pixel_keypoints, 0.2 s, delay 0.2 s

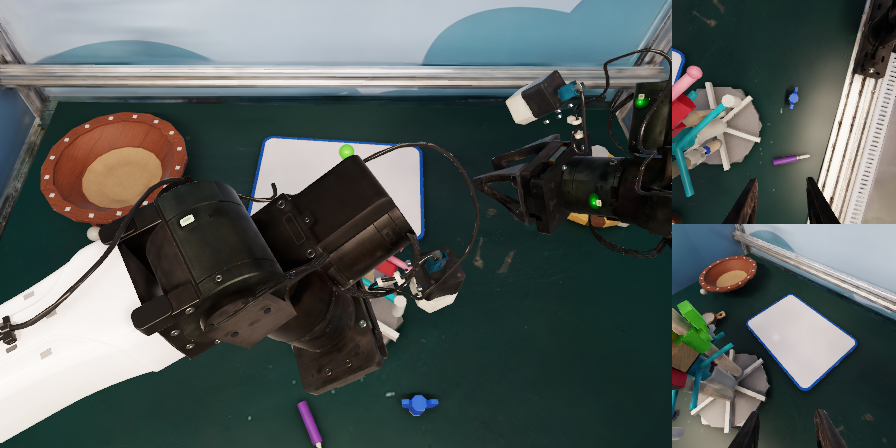R 185 -57 572, -65 -18 74, 68 -56 47, 37. L 26 113 474, 40 41 82, 28 80 -53, 37. Camera 703, 1 -54 -84

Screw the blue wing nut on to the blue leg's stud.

R765446501644450499671410503 L543679586566780570551686575
